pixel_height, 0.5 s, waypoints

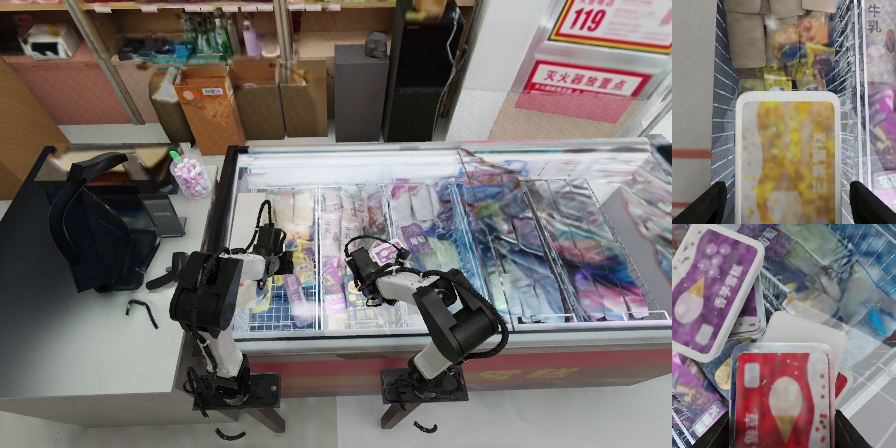R 151 967 459, 33 82 46, 78 3 -63, 60. L -190 991 540, -2 86 51, 100 -1 4, 79. Camera 991, 0 82 57, 100 0 0

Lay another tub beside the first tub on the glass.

R379263098502487501497 L268243101503500500509
